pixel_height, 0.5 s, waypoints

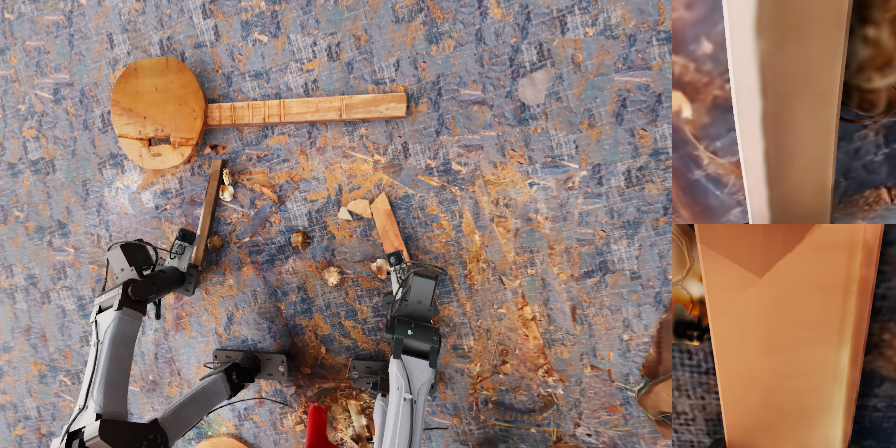R 21 785 -248, 1 100 -1, 94 0 35, 49. L -511 780 -215, -5 100 -1, 96 5 -27, 28. Camera 803, -19 98 -12, 98 19 0

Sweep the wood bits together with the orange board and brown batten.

R400285025502450499499 L247295025502443495497
